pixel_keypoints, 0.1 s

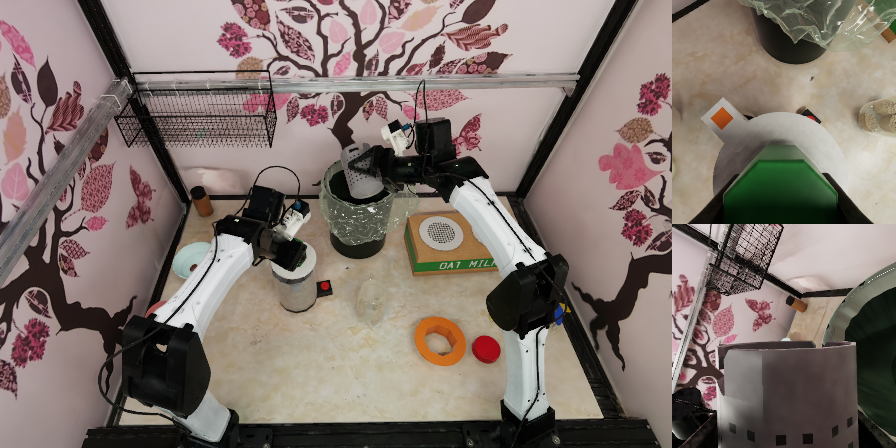R 58 -121 829, -86 -4 51, 49 23 84, 76. L -105 68 862, 29 22 93, 83 43 -36, 56. Camera 905, -1 -65 -76

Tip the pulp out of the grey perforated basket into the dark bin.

R572414505519411530529426487 L434531498462549507451538490
